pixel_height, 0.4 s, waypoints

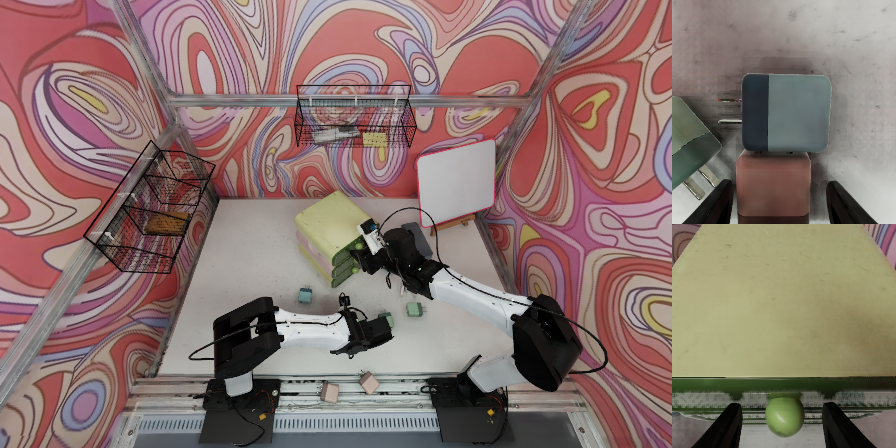R 75 692 481, -57 48 66, 76 0 65, 51. L 31 863 271, -4 94 35, 100 1 8, 61. Camera 883, 0 77 64, 100 0 0

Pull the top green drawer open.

R360248190501500500461 L346338019500500500468
